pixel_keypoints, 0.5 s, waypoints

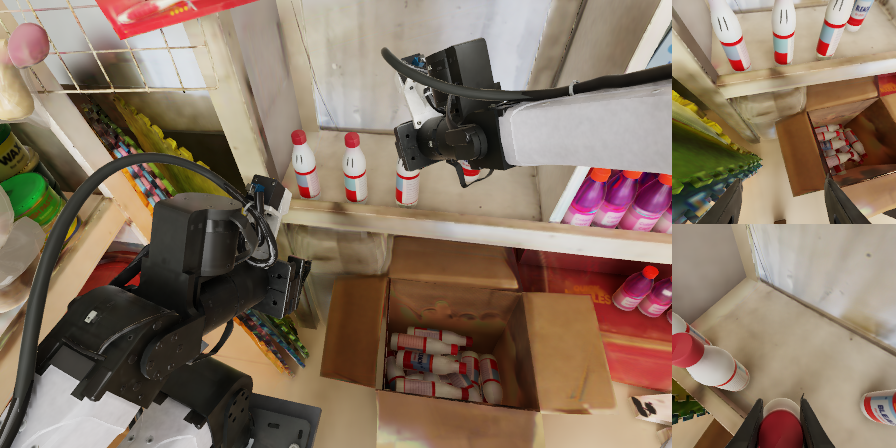R 115 -130 640, -24 -15 96, 92 -36 18, 24. L -67 48 525, 37 -15 92, 91 24 -32, 56. Camera 1043, -10 -64 -76

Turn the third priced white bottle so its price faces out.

R633347508563384475575367487 L393596500477568499423543502
